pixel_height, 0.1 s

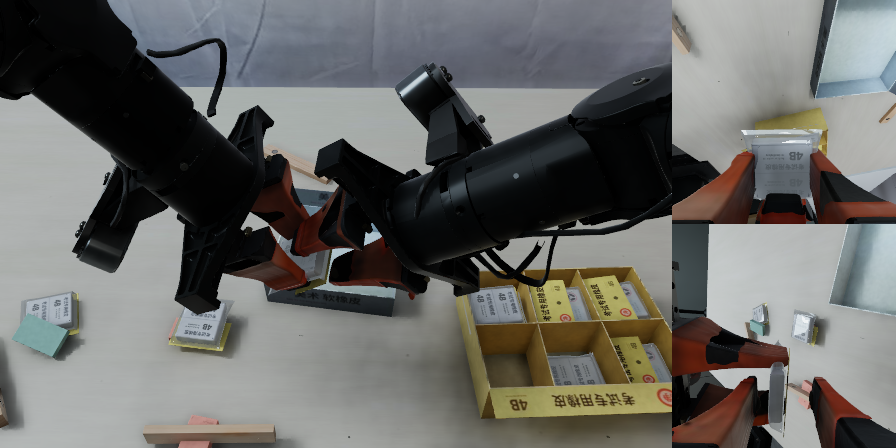R -9 322 294, -77 61 21, 63 78 4, 39. L -36 326 297, 57 82 3, 14 -14 98, 36. Camera 476, -1 71 71, 100 1 0

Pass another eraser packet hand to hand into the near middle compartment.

R329253154500500500501 L295252151501500499464
